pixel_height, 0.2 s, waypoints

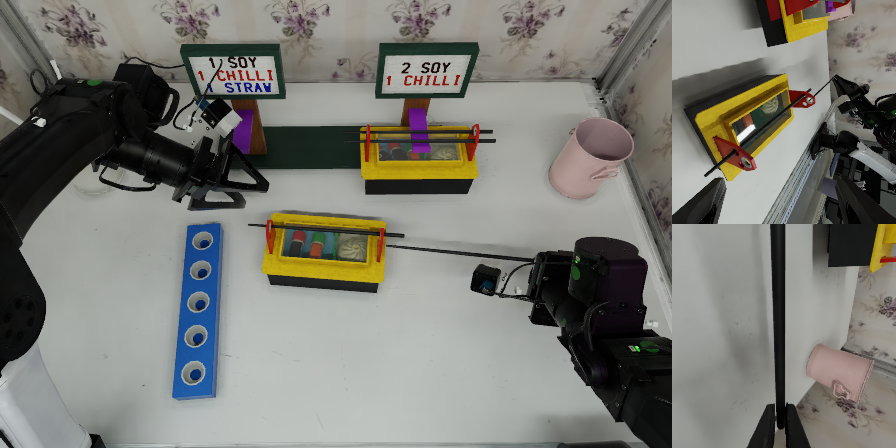R 300 624 282, 8 65 75, 8 -76 65, 6. L -128 551 361, 83 55 -7, 53 -82 -22, 80. Camera 717, 0 87 49, 100 0 0

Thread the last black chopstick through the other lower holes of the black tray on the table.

R540263093500500500494 L247193166500500500501
